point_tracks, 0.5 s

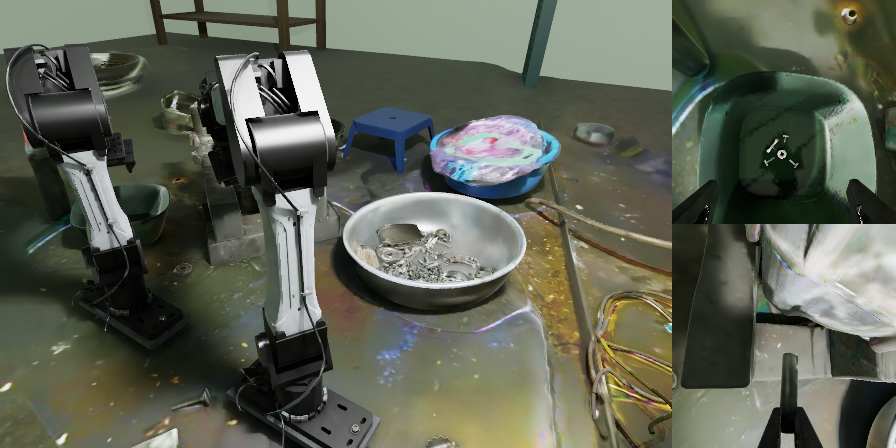R -178 -92 847, -3 32 95, 93 -34 15, 11. L -513 -119 948, -20 44 88, 93 -20 31, 87. Camera 565, 0 -86 -52
0: (236.2, 149.2, 0.734)
1: (240.2, 180.8, 0.845)
2: (254.8, 175.9, 0.849)
10: (91.2, 138.0, 0.843)
11: (133.5, 167.3, 0.965)
12: (81.1, 174.8, 0.932)

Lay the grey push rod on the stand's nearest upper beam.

0: (203.5, 138.2, 0.757)
1: (215.5, 163.5, 0.874)
2: (227.0, 159.5, 0.875)
10: (91.2, 138.0, 0.843)
11: (133.5, 167.3, 0.965)
12: (81.1, 174.9, 0.932)
